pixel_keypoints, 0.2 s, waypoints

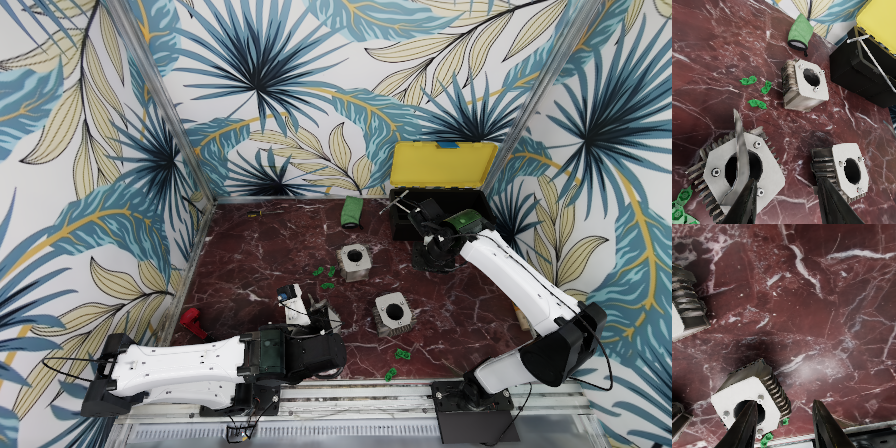R 244 115 765, 4 42 91, 99 14 -10, 39. L -47 213 679, 20 -27 94, 87 -39 -29, 40. Camera 880, 1 -62 -78

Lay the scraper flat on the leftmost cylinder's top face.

done
